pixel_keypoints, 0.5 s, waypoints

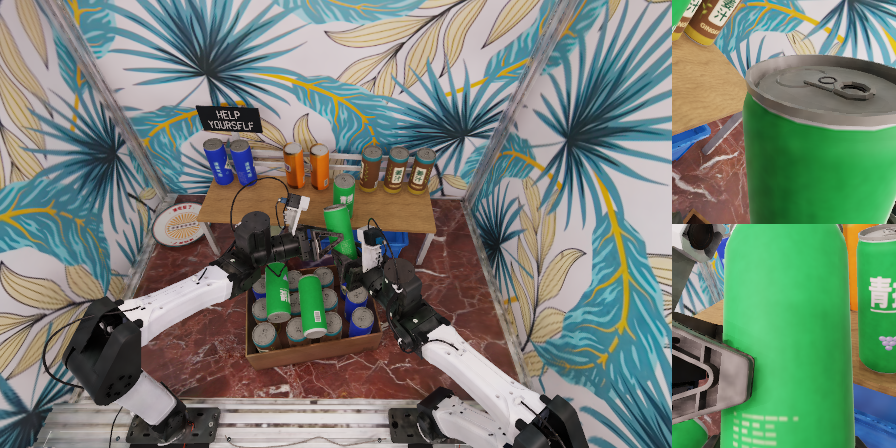R 22 61 742, -57 -55 61, 81 -29 50, 56. L -11 26 748, 93 -22 31, 34 11 -93, 87. Camera 896, 2 -63 -78

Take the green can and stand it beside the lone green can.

R543589500498546504520532496 L455521487509504509500497456
